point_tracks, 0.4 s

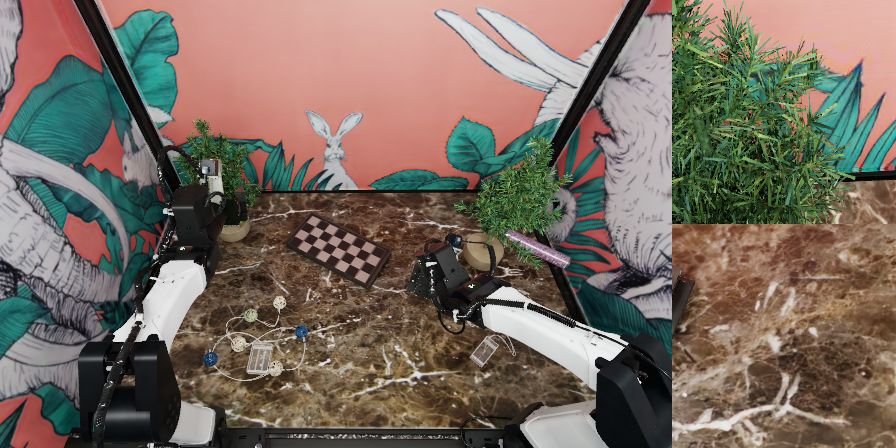R 225 129 861, 5 -4 100, 96 27 -4, 76. L -254 -77 828, -2 -60 80, 100 5 6, 81. Camera 880, 0 -64 -77
0: (444.2, 290.2, 0.741)
1: (412.1, 273.1, 0.863)
2: (451.8, 284.5, 0.859)
10: (209.8, 221.5, 0.731)
11: (246.0, 191.2, 0.831)
12: (200.3, 188.8, 0.824)

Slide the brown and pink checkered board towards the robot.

0: (419.8, 280.2, 0.742)
1: (391.8, 266.8, 0.864)
2: (427.9, 281.3, 0.860)
10: (220.2, 222.4, 0.734)
11: (261.0, 200.6, 0.839)
12: (216.0, 195.9, 0.841)
